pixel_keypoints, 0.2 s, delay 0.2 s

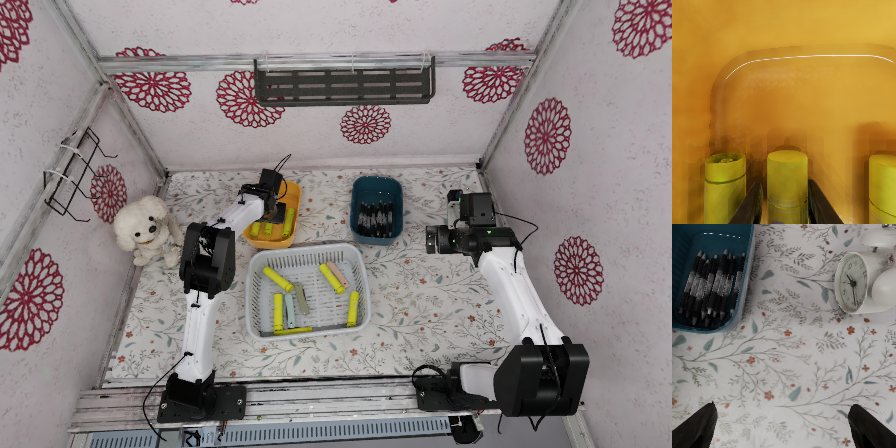R 283 35 888, -3 -1 100, 100 -4 3, 91. L -214 -28 1138, -10 14 99, 99 15 8, 31. Camera 951, 1 -55 -83

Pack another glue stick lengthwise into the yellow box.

R629524500588522500632519500 L429472460438487463424485462
